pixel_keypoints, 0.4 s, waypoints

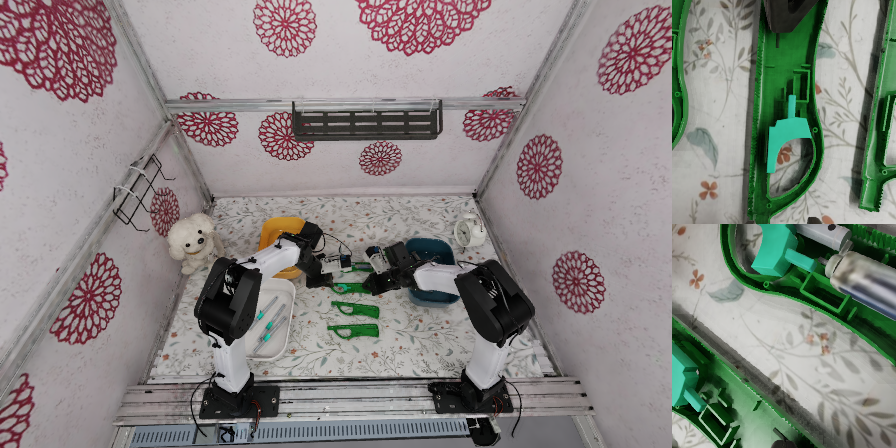R 98 207 952, -62 33 71, 74 -6 67, 0. L -19 187 921, 48 55 68, 5 76 -65, 22. Camera 880, 0 -64 -77

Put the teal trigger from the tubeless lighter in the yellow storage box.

R556582499527593500531591500 L477559510498596502498574509
